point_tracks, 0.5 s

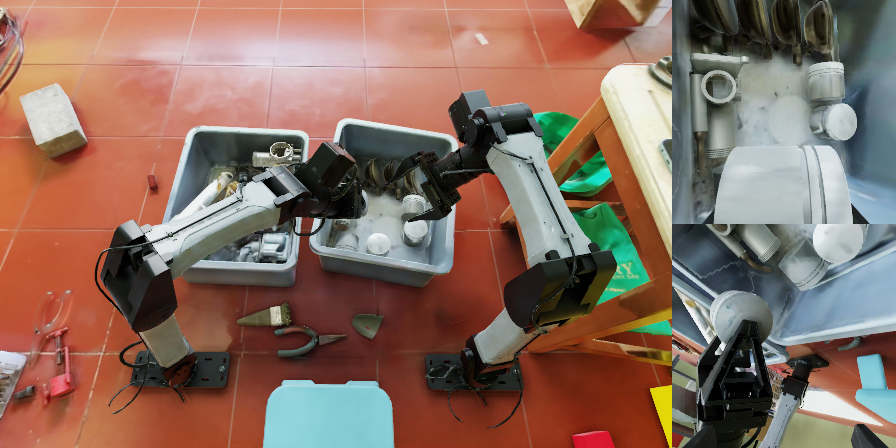R 128 -46 753, -67 40 63, 49 87 -4, 77. L 31 -41 846, 46 4 89, 89 0 -46, 54. Camera 903, 1 -47 -88
0: (457.5, 169.1, 0.677)
1: (390.6, 177.8, 0.755)
2: (416.1, 222.3, 0.751)
10: (322.8, 199.3, 0.739)
11: (366.2, 204.6, 0.829)
12: (335.0, 205.2, 0.862)

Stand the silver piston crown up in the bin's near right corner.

0: (443.2, 148.8, 0.693)
1: (372.7, 153.7, 0.746)
2: (392.7, 201.8, 0.737)
10: (300.6, 194.8, 0.696)
11: (346.8, 193.3, 0.783)
12: (334.1, 197.4, 0.802)
